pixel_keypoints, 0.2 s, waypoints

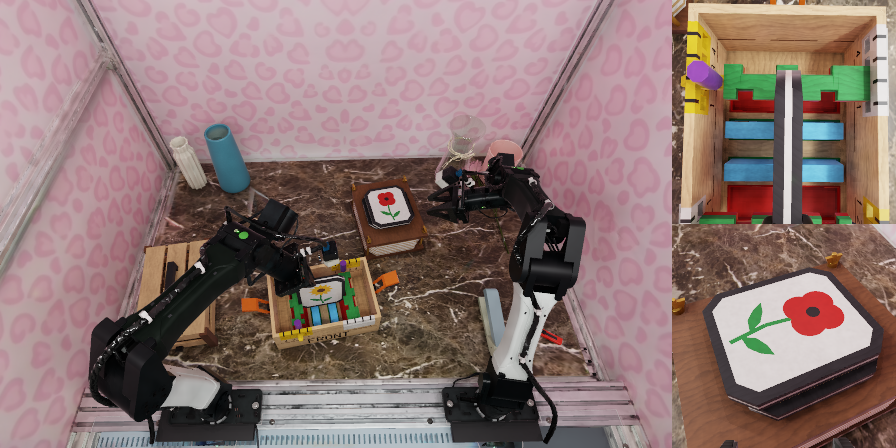R 251 -50 989, -86 10 50, 22 -81 54, 43. L -58 125 834, 50 42 75, 18 80 -57, 12. Camera 940, -2 -55 -83

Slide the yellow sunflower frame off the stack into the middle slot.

R644462500595488498597456502 L440563508475595513473583504
